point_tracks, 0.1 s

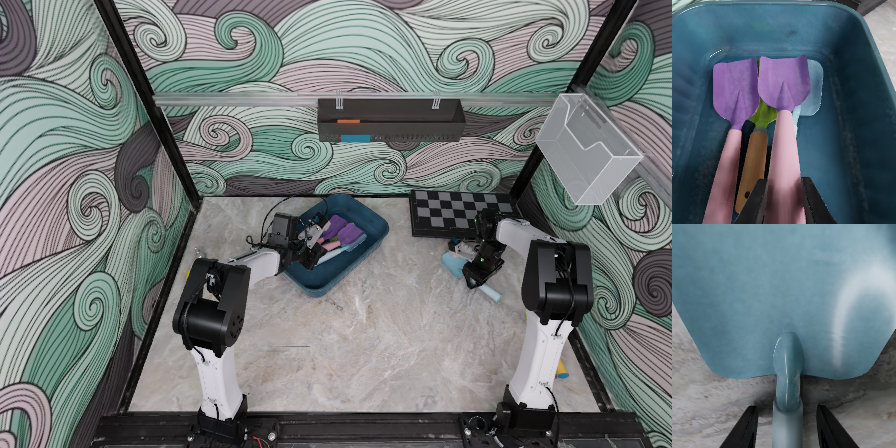R 412 168 995, 3 68 73, 80 -46 39, 44. L -46 74 990, 54 1 84, 71 53 -46, 25. Camera 884, 0 -65 -76
0: (487.9, 256.0, 0.907)
1: (468.9, 286.7, 0.983)
2: (482.6, 275.3, 1.008)
10: (294.0, 251.6, 0.889)
11: (325.6, 253.6, 0.979)
12: (315.2, 245.0, 1.000)

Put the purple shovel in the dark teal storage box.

0: (487.9, 256.0, 0.907)
1: (468.9, 286.8, 0.982)
2: (482.6, 275.3, 1.008)
10: (294.1, 252.3, 0.889)
11: (322.7, 252.1, 0.985)
12: (318.0, 248.3, 0.995)
